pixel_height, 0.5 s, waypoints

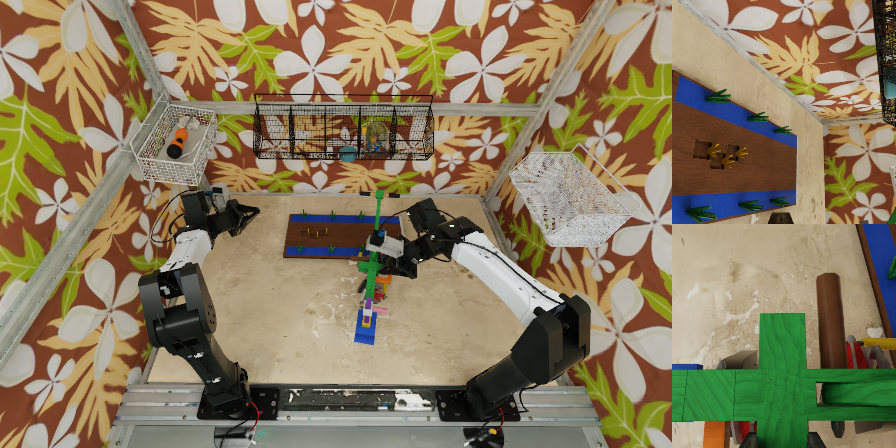R 134 681 403, -61 79 7, 18 4 98, 22. L -240 666 590, 65 34 68, 44 -90 3, 0. Camera 874, 1 78 63, 100 -1 0

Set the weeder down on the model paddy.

R383262218506498505478 L256211209500500501500
